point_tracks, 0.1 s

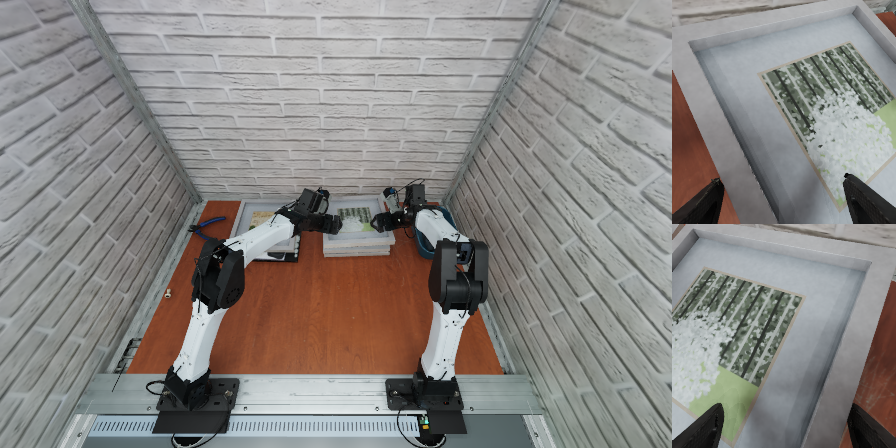R 175 -11 902, -45 7 89, 86 -22 46, 87. L -23 -3 894, 45 4 89, 88 16 -45, 83. Camera 802, 1 -63 -78
0: (403.7, 218.4, 0.795)
1: (370.5, 224.3, 0.878)
2: (392.0, 218.3, 0.926)
10: (313.1, 221.6, 0.787)
11: (342.1, 225.5, 0.871)
12: (318.6, 221.2, 0.917)

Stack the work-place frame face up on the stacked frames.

0: (398.1, 221.0, 0.807)
1: (363.5, 227.8, 0.872)
2: (382.4, 221.5, 0.935)
10: (319.1, 221.6, 0.798)
11: (348.4, 224.5, 0.877)
12: (325.8, 219.5, 0.927)
